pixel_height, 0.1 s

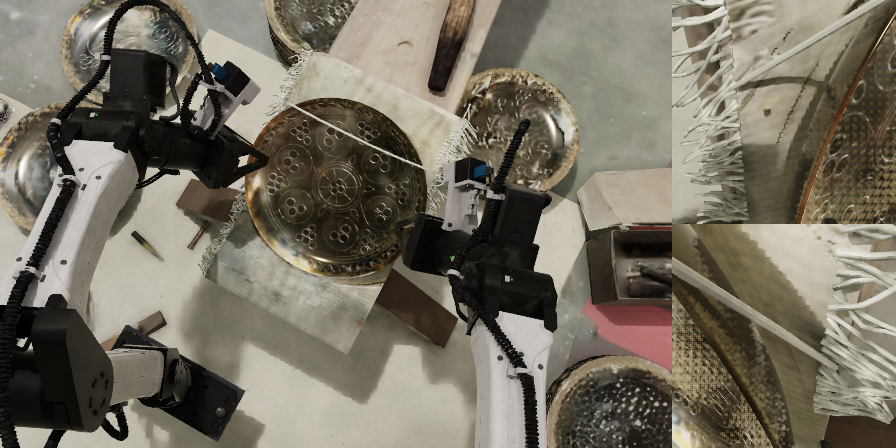R 102 739 159, -42 78 46, 86 51 -8, 31. L -115 734 266, 68 71 17, 62 -43 -65, 33. Camera 1039, 0 98 22, 100 0 0

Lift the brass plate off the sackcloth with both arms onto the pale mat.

R412229302501500500499 L253153306501500500499
